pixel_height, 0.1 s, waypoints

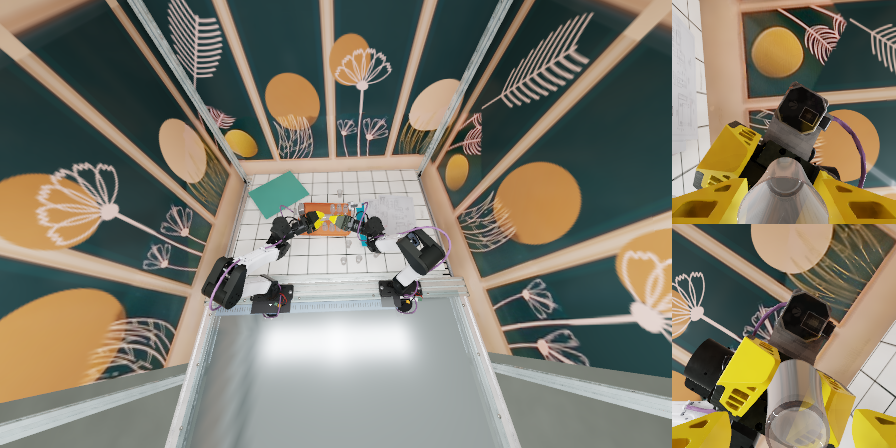R -29 705 428, -95 -20 26, -2 82 57, 52. L -75 704 433, 89 -4 46, 0 -100 -8, 31. Camera 946, -2 87 49, 100 2 0

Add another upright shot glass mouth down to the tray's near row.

R331217240500500500501 L322217242500500500487
